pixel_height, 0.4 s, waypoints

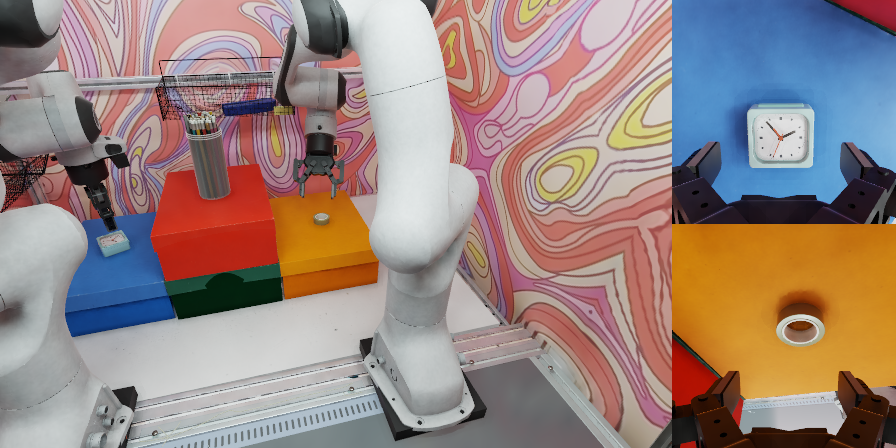R -50 449 899, -4 80 -60, 100 3 -4, 70. L -542 448 764, 2 100 2, 62 0 -78, 85. Camera 644, 0 52 86, 100 0 0

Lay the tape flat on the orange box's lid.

R319194198500500496500 L108220196500500500500
